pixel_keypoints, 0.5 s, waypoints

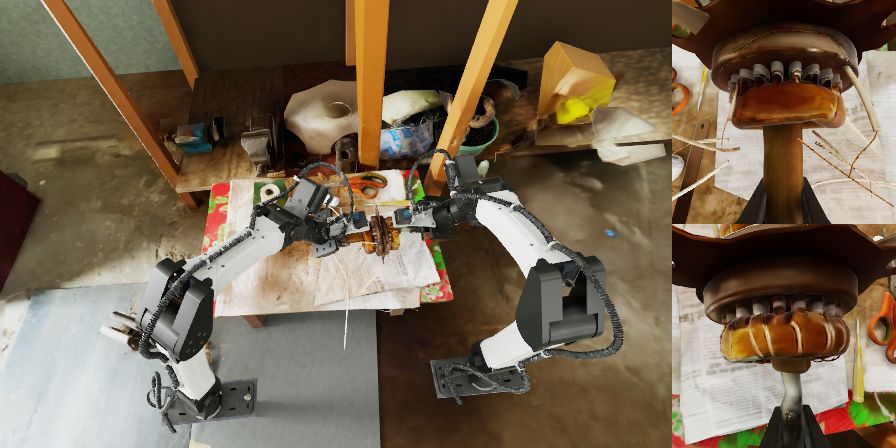R 191 10 885, -49 28 82, -11 -96 27, 13. L 21 39 887, 61 22 76, 15 91 -38, 20. Camera 904, -3 -50 -87

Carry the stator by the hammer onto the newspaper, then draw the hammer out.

R613490518578517518577506514 L480519520511538527509527518
